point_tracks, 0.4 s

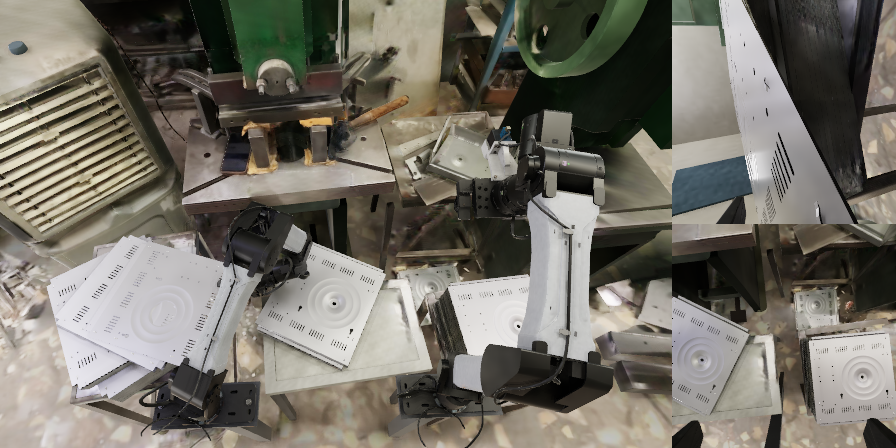R 273 -35 705, -5 10 99, 100 -1 5, 95. L -286 164 998, -94 29 18, 31 48 82, 45. Camera 880, 1 -54 -84
0: (517.5, 193.5, 0.585)
1: (453.1, 205.5, 0.702)
2: (513.6, 204.8, 0.708)
10: (268.4, 274.4, 0.976)
11: (233.4, 290.6, 1.025)
12: (219.9, 282.1, 0.971)

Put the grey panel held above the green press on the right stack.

0: (504.2, 190.6, 0.631)
1: (439.3, 196.6, 0.735)
2: (487.5, 204.8, 0.759)
10: (260.9, 263.1, 0.936)
11: (221.9, 278.1, 0.974)
12: (213.6, 272.7, 0.944)
